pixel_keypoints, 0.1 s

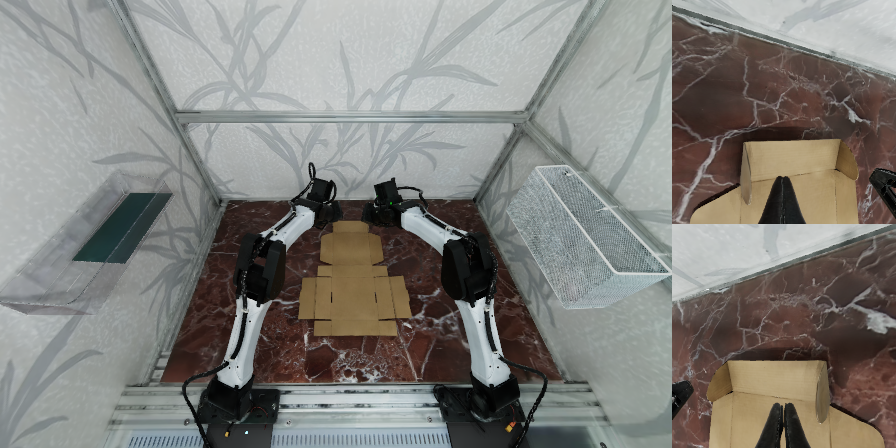R 114 -25 946, -36 6 93, 90 29 33, 0. L -1 -33 948, 36 5 93, 90 -28 -33, 0. Camera 798, 0 -64 -77

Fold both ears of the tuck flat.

R546488504527491504531493503 L488485499503489499498491499
